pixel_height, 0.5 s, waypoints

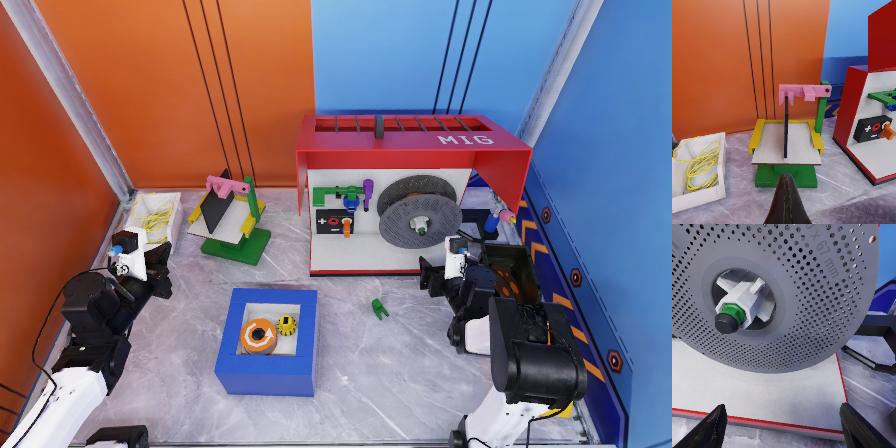R 250 765 544, -15 27 95, 99 2 14, 82. L -329 616 463, 25 8 96, 97 1 -25, 0. Camera 873, 0 76 65, 100 0 0

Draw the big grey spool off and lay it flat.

R449243150526504501499 L167248257500500501500
